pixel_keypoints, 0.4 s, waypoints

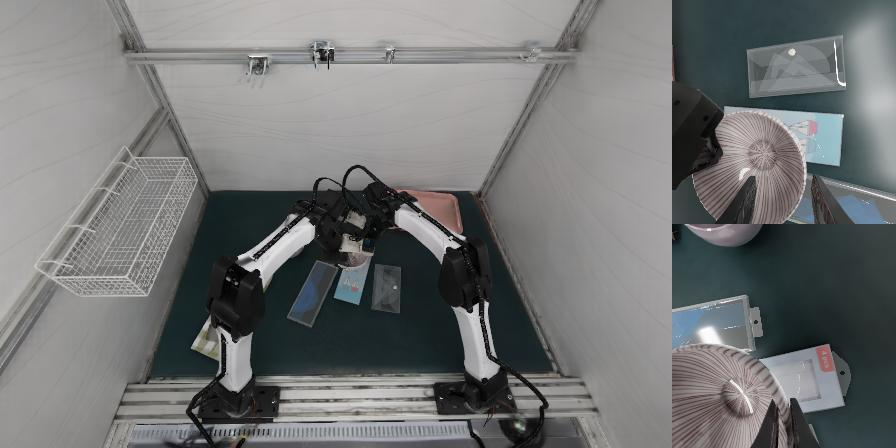R 68 61 950, -45 49 75, 49 -57 66, 8. L 38 99 860, 48 51 72, -22 86 -46, 39. Camera 886, 0 -63 -77

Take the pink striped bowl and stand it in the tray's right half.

R548498493526527500528522493 L463504541487546532487517542
